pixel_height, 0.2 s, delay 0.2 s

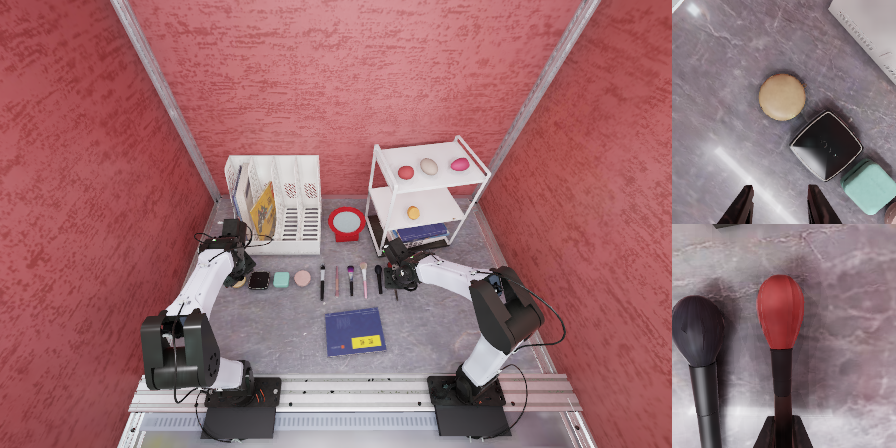R 208 856 436, -1 95 31, 100 1 3, 9. L -306 757 409, -25 94 24, 69 0 72, 32. Camera 884, 0 78 63, 100 0 0

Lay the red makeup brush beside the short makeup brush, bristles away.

R394281018504503500491 L237275127500500500499
